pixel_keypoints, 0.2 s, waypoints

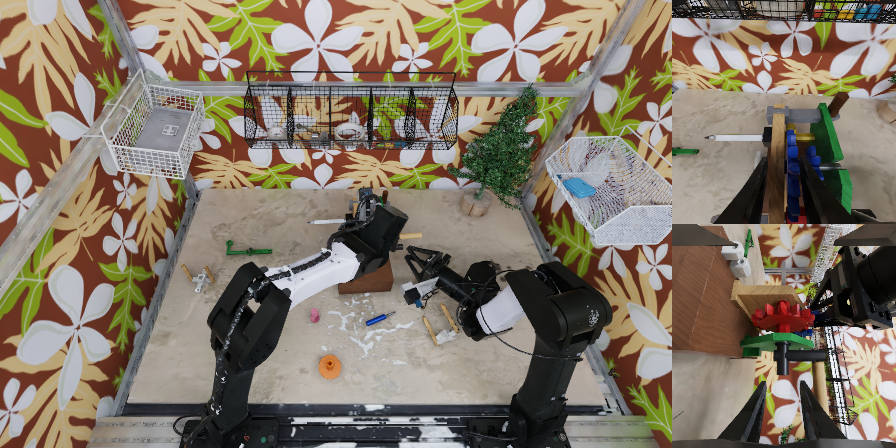R 192 78 895, -72 -53 45, 0 -65 -76, 35. L 66 -7 885, -8 -39 92, 100 -5 6, 30. Camera 874, 0 -64 -77

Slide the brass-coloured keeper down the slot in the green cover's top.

R614588500572555503576535497 L534525498537493498515496498
